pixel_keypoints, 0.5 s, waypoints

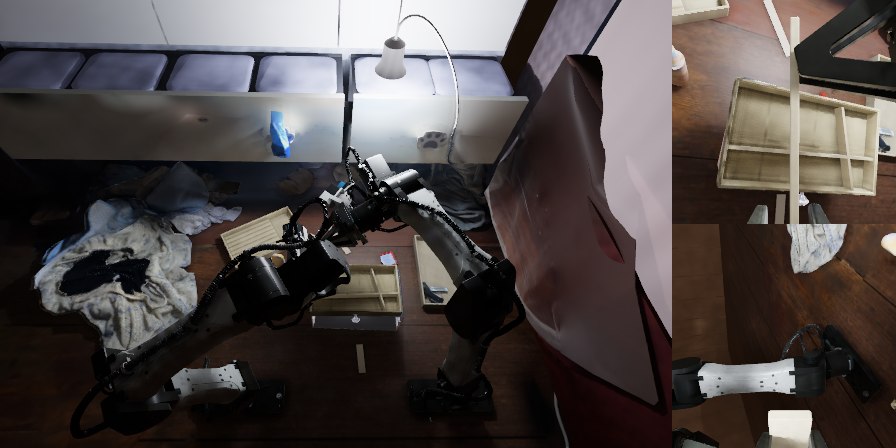R -32 39 759, -86 49 14, 36 39 85, 17. L -38 106 713, 19 -2 98, 94 -29 -19, 20. Camera 943, 2 -56 -83

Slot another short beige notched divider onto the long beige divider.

R532488505482524509487531501 L466595516493574513477580512
